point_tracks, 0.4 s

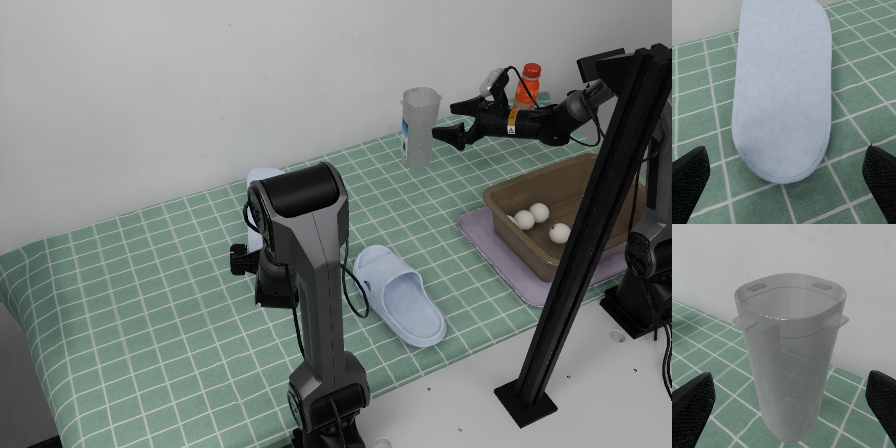R 234 -218 1301, -84 -13 53, 49 -60 63, 99. L -110 47 1118, -12 -21 97, 99 -1 12, 99. Camera 872, 0 -72 -69
0: (504.2, 122.5, 1.237)
1: (436.8, 134.3, 1.263)
2: (458.4, 106.2, 1.338)
10: (276.6, 268.8, 1.001)
11: (307.9, 249.8, 1.125)
12: (241.4, 250.8, 1.111)

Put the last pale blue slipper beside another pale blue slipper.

0: (509.9, 115.1, 1.221)
1: (441.3, 126.4, 1.247)
2: (463.4, 98.1, 1.322)
10: (276.6, 268.7, 1.001)
11: (308.1, 249.7, 1.125)
12: (241.1, 250.7, 1.111)
